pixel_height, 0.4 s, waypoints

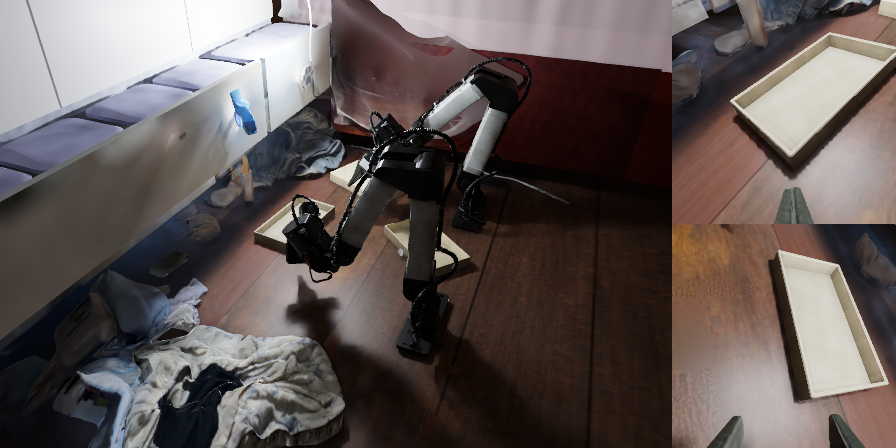R 59 753 1283, -71 54 -45, -69 -39 61, 50. L -97 773 1052, -33 38 86, 94 18 28, 0. Camera 851, 0 56 83, 100 0 0

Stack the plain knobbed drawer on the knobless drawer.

R379192100521480485501 L312243091496510502500
